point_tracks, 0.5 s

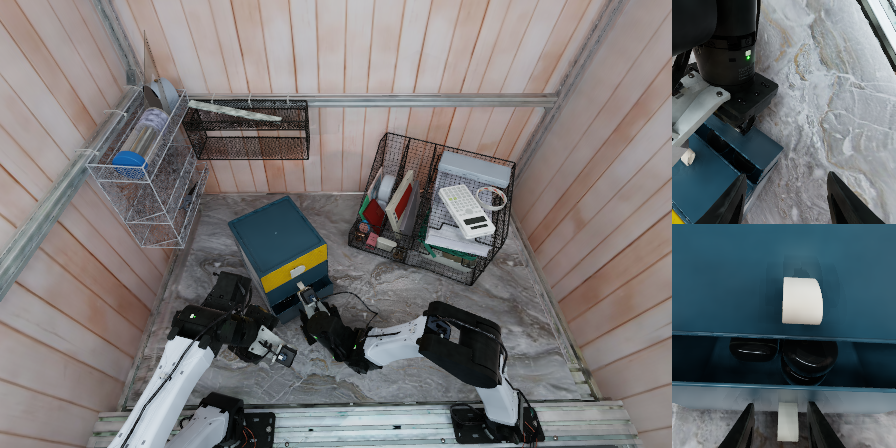R -76 231 897, -50 -29 82, 82 -46 34, 38. L -146 258 751, 40 38 84, -45 88 -18, 58. Camera 888, 0 -63 -78
0: (329.6, 333.3, 0.799)
1: (299.1, 314.5, 0.887)
2: (317.1, 303.0, 0.907)
10: (238.4, 331.1, 0.651)
11: (263.9, 352.7, 0.744)
12: (280.4, 320.6, 0.759)

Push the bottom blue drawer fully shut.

0: (324.9, 326.4, 0.815)
1: (295.4, 308.7, 0.903)
2: (313.3, 297.4, 0.923)
10: (238.4, 330.9, 0.651)
11: (264.0, 352.4, 0.744)
12: (280.3, 320.5, 0.758)
